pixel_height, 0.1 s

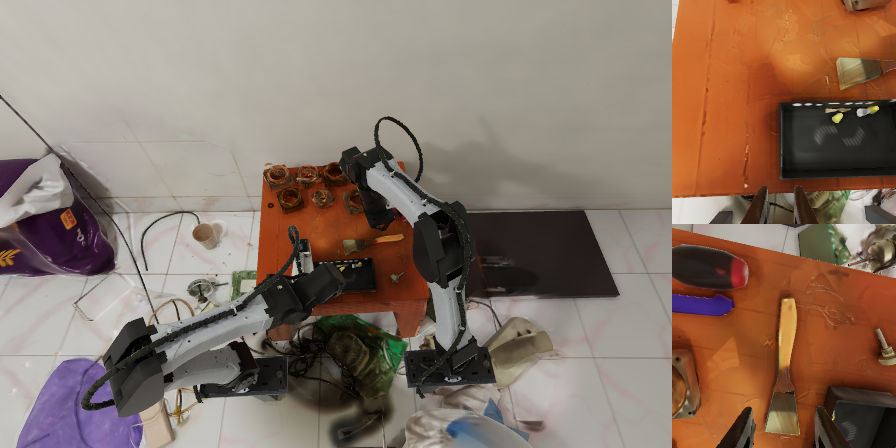R 102 839 508, 23 97 3, 25 -3 -97, 40. L -85 832 339, 2 78 62, 100 -6 3, 18. Camera 949, -2 86 51, 100 2 0

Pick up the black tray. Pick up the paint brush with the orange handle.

R380221109500500500501 L309279118501500500501
